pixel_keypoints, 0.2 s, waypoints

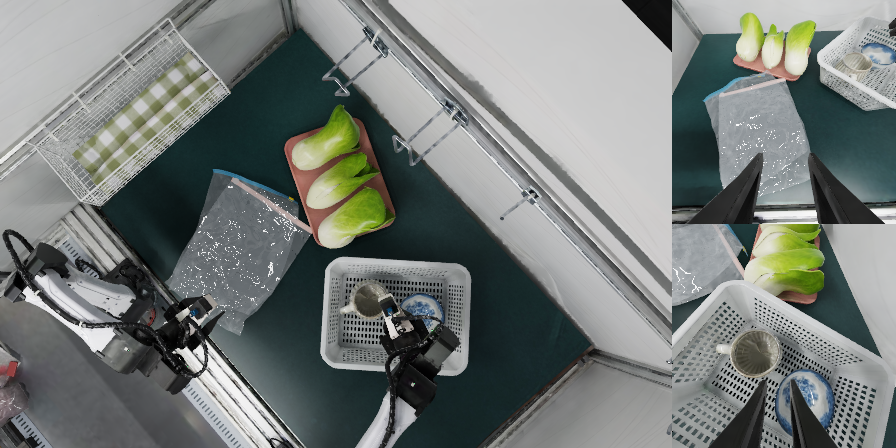R 135 205 1219, -19 -52 84, 90 -44 -7, 25. L -278 186 1189, 59 -43 69, 64 77 -7, 48. Camera 1398, -1 -9 -100

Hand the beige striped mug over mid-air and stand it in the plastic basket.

R569711482544659481558648483 L335669500388643500367604500
